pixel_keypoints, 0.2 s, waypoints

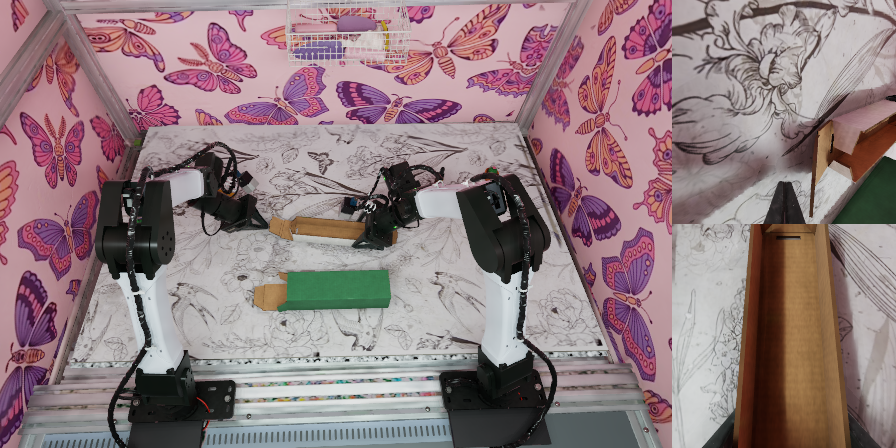R 53 27 1012, -65 35 68, 11 -84 54, 54. L -180 2 1016, 66 35 67, 76 -28 -59, 0. Camera 877, 0 -54 -84

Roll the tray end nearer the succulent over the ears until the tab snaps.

R554493500518537502520503498 L392470489440494481426502501
